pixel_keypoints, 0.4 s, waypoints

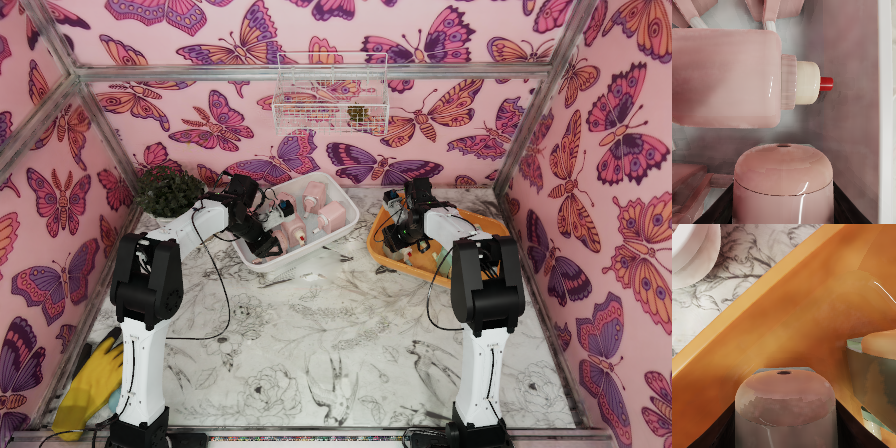R 164 40 1028, -20 24 95, 90 -34 28, 58. L -167 55 1019, 42 39 82, 51 65 -57, 56. Camera 879, -1 -64 -77

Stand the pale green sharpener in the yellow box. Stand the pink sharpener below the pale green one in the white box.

R579503491545529489576510495 L410501492445543490431510496
